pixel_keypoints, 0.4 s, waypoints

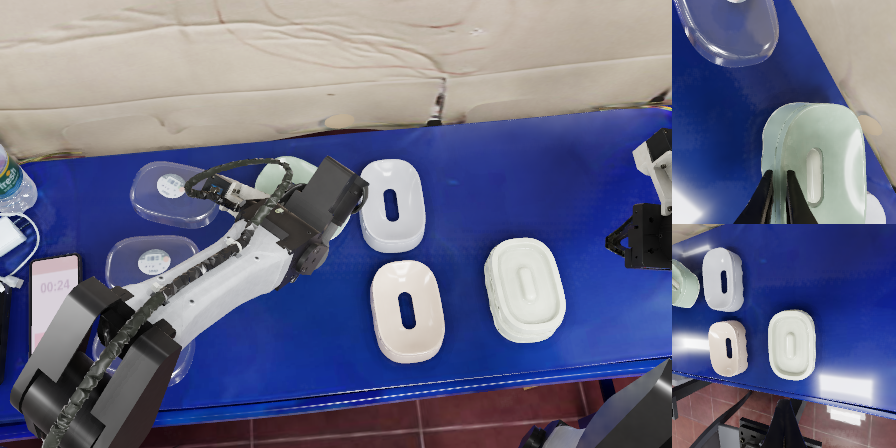R 316 21 793, -38 8 92, 92 8 37, 0. L -76 -13 944, -21 -21 96, 49 -87 -8, 11. Camera 932, 0 -40 -92

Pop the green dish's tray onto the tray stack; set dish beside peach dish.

R862518500770527500784528500 L498525456494480463484497463
